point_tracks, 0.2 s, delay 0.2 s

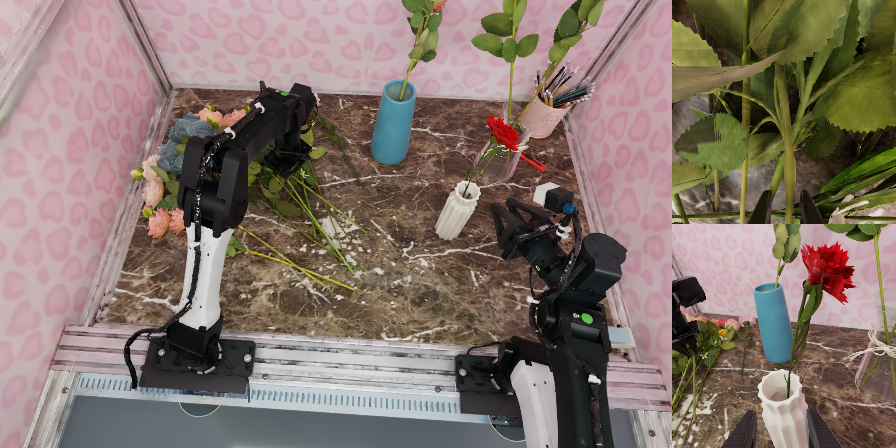R 305 -30 731, -38 -75 55, 92 -26 29, 32. L -117 -125 993, -9 41 91, 66 -66 36, 18. Camera 871, 0 -46 -89
0: (548.8, 260.1, 0.665)
1: (492.8, 211.1, 0.724)
2: (515.9, 203.9, 0.739)
10: (287.3, 144.6, 0.884)
11: (293.9, 168.5, 1.000)
12: (282.9, 178.1, 0.986)

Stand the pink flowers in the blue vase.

0: (548.7, 260.0, 0.666)
1: (492.8, 211.0, 0.724)
2: (515.9, 203.8, 0.739)
10: (287.4, 144.6, 0.885)
11: (293.5, 168.8, 1.000)
12: (283.5, 177.6, 0.988)
